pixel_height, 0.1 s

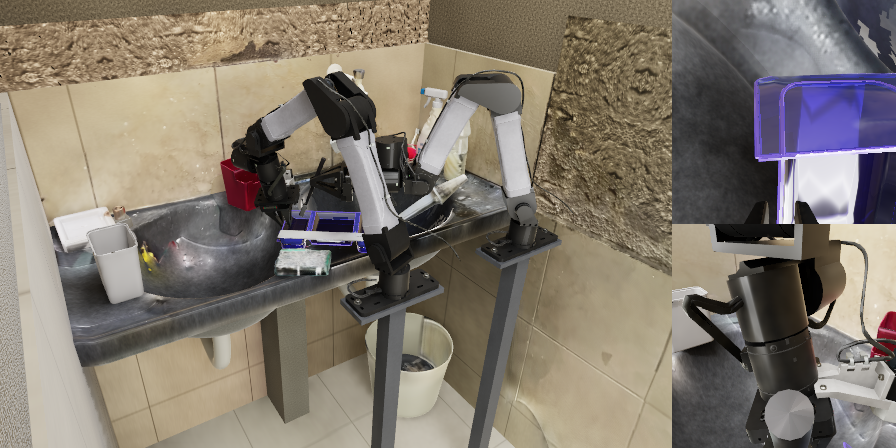R -49 499 1099, -100 5 8, 8 0 100, 8. L -128 623 1127, 17 97 19, 98 -15 -14, 14. Camera 663, 0 49 87, 100 0 0

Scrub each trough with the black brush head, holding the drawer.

R314184156500501500492 L285222039500500499486
